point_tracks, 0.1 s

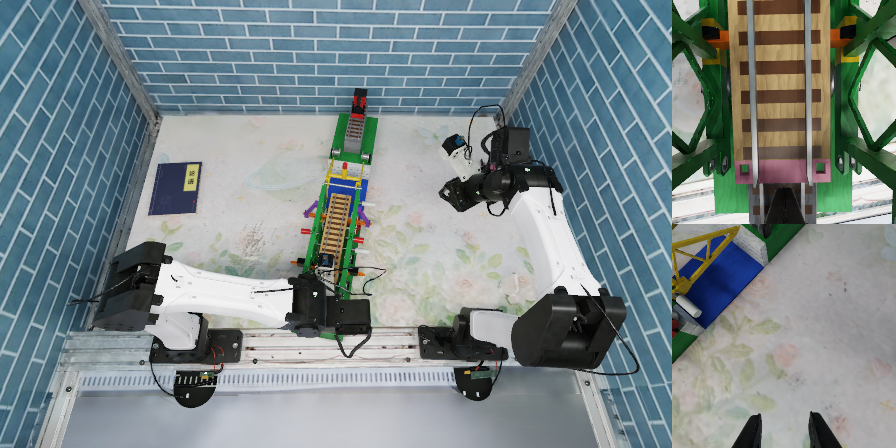R 257 -75 832, -32 -4 95, 86 -43 28, 30. L -35 183 792, 4 12 99, 98 17 -6, 0. Camera 890, 2 -49 -87
0: (486.2, 187.8, 0.718)
1: (440.1, 195.4, 0.825)
2: (457.2, 186.5, 0.839)
10: (314.3, 315.4, 0.673)
11: (324.4, 309.1, 0.791)
12: (315.4, 307.4, 0.792)

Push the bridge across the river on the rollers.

0: (486.2, 187.7, 0.718)
1: (440.0, 195.5, 0.825)
2: (457.2, 186.5, 0.839)
10: (313.7, 315.4, 0.670)
11: (324.4, 309.3, 0.788)
12: (315.3, 307.6, 0.790)
